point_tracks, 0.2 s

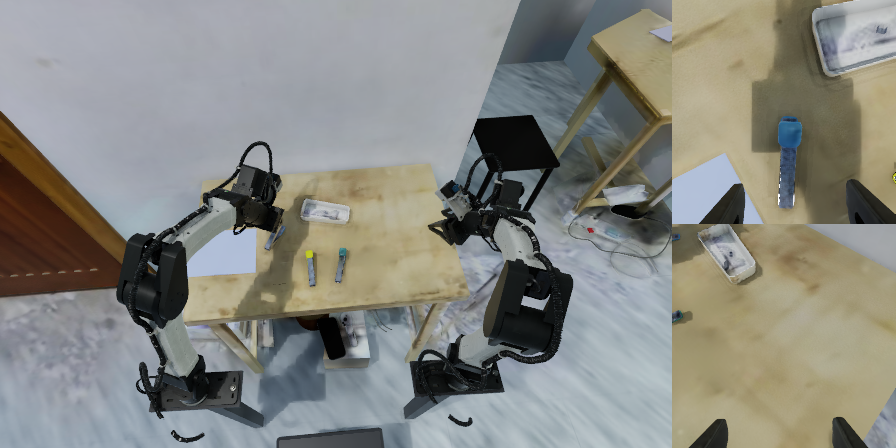R 269 -10 961, -56 -8 82, 68 -61 41, 58. L -183 -15 1034, 19 11 97, 93 31 -22, 58. Camera 959, -2 -55 -84
0: (479.8, 224.1, 0.862)
1: (430.5, 229.3, 0.945)
2: (447.5, 211.4, 0.977)
10: (253.2, 212.3, 0.917)
11: (283.2, 222.7, 1.025)
12: (258.7, 214.3, 1.042)

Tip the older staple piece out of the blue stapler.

0: (479.8, 224.0, 0.862)
1: (430.5, 229.4, 0.945)
2: (447.5, 211.3, 0.977)
10: (251.3, 212.5, 0.918)
11: (282.7, 222.5, 1.024)
12: (259.0, 212.8, 1.044)
